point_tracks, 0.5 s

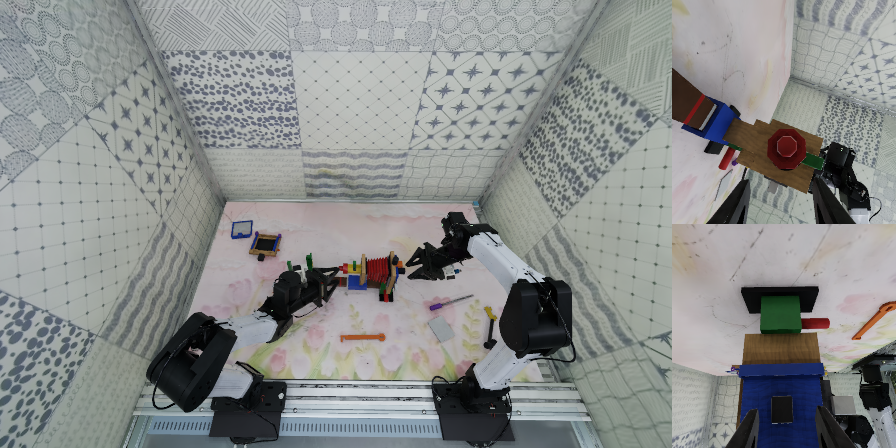R 236 145 853, -66 45 60, -5 77 -63, 39. L -3 164 845, 74 -32 59, 1 -87 -49, 45. Camera 906, 0 -62 -78
0: (445.8, 255.8, 0.780)
1: (410.2, 262.3, 0.871)
2: (412.5, 278.8, 0.835)
10: (303.5, 295.1, 0.775)
11: (335.0, 268.4, 0.829)
12: (334.8, 284.7, 0.861)

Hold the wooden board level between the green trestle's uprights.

0: (447.9, 274.4, 0.771)
1: (430.5, 282.0, 0.885)
2: (437.2, 299.4, 0.852)
10: (279.3, 286.6, 0.764)
11: (311.2, 263.4, 0.839)
12: (302.9, 275.7, 0.876)
